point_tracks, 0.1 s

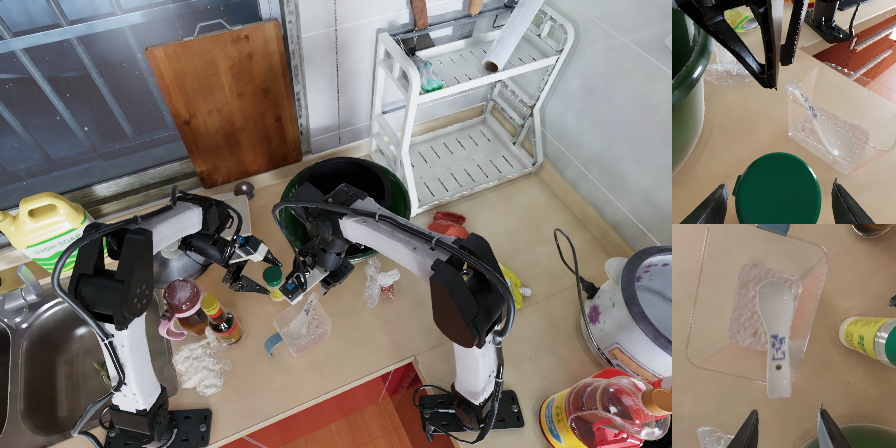R -39 128 831, -25 67 70, -74 -59 31, 36. L -143 116 867, 86 49 17, -33 77 -55, 63. Camera 875, -1 -55 -83
0: (331.3, 248.9, 0.747)
1: (327.3, 293.4, 0.822)
2: (308.0, 276.4, 0.839)
10: (221.3, 250.9, 0.847)
11: (262.6, 293.6, 0.844)
12: (278.7, 261.5, 0.890)

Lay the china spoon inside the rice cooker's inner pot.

0: (328.8, 257.3, 0.756)
1: (326.3, 301.5, 0.830)
2: (307.1, 284.6, 0.848)
10: (211.6, 237.7, 0.796)
11: (253.9, 284.2, 0.812)
12: (269.9, 250.8, 0.857)
